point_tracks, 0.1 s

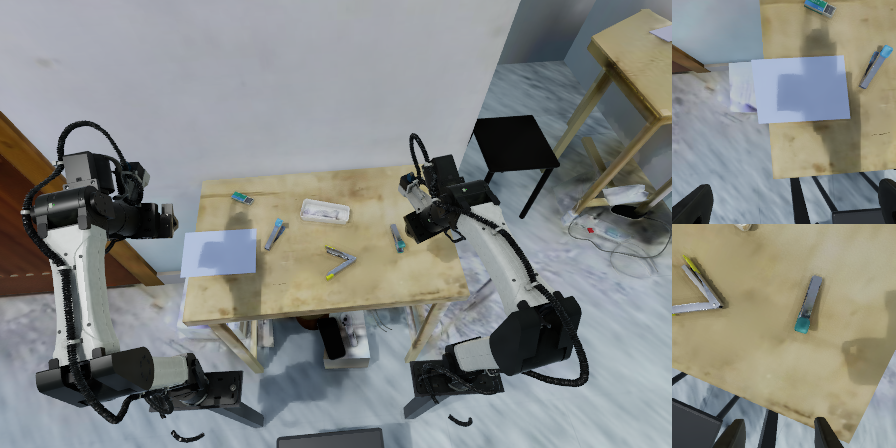R 190 10 876, -18 23 96, 88 -40 27, 38. L -388 2 775, 1 9 100, 100 -4 -1, 94. Camera 959, -2 -55 -84
0: (438.6, 215.8, 0.761)
1: (405.7, 233.4, 0.868)
2: (425.7, 223.5, 0.883)
10: (117.3, 219.2, 0.655)
11: (178.6, 223.8, 0.774)
12: (124.7, 226.2, 0.775)

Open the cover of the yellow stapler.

0: (421.5, 217.1, 0.788)
1: (391.3, 236.1, 0.892)
2: (409.1, 224.0, 0.911)
